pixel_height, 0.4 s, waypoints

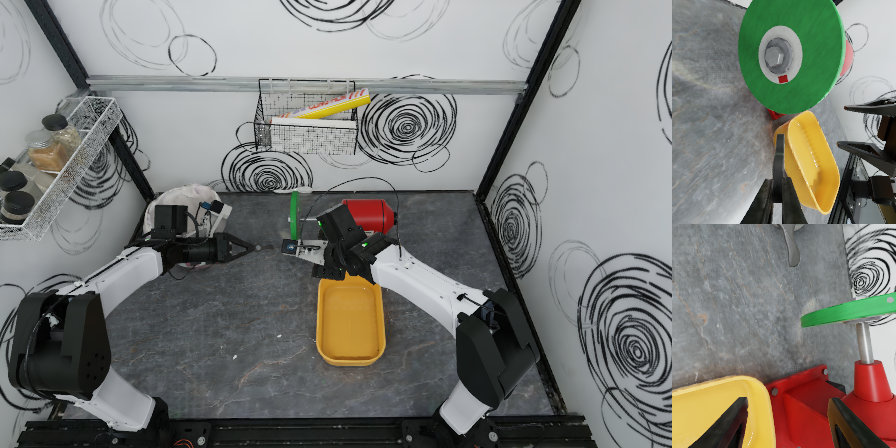R -35 690 484, -42 75 51, 15 -50 85, 59. L -207 694 507, 82 44 36, 56 -73 -40, 8. Camera 883, 1 76 64, 100 -1 0

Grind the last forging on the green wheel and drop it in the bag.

R331274186492493491501 L224230230502482519492
